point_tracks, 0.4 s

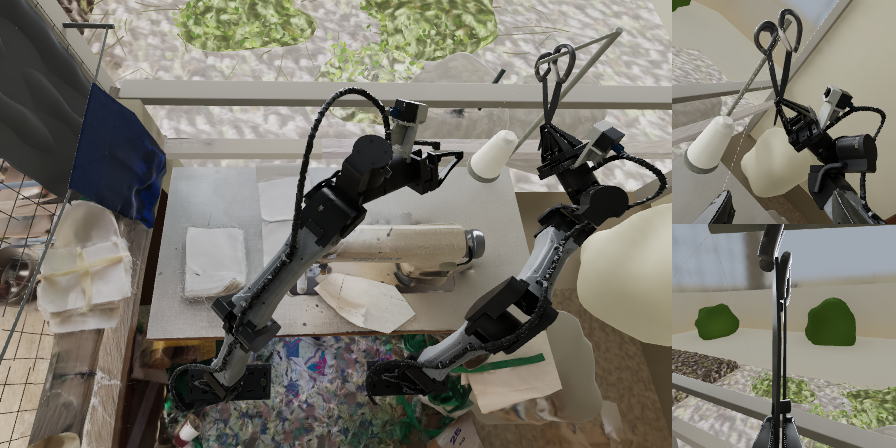R 429 -193 735, -45 -89 11, 88 -42 25, 7. L 193 -127 637, 89 -39 25, 42 44 -80, 57. Camera 1018, 4 -38 -93
0: (577.9, 180.4, 0.722)
1: (542.1, 131.3, 0.732)
2: (552.0, 126.6, 0.738)
10: (387.4, 175.8, 0.607)
11: (460.4, 158.0, 0.606)
12: (431.7, 146.0, 0.668)

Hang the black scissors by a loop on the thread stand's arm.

0: (576.7, 182.3, 0.722)
1: (533.9, 136.6, 0.727)
2: (557.4, 125.2, 0.743)
10: (387.5, 175.7, 0.606)
11: (460.7, 158.0, 0.606)
12: (431.6, 145.8, 0.668)
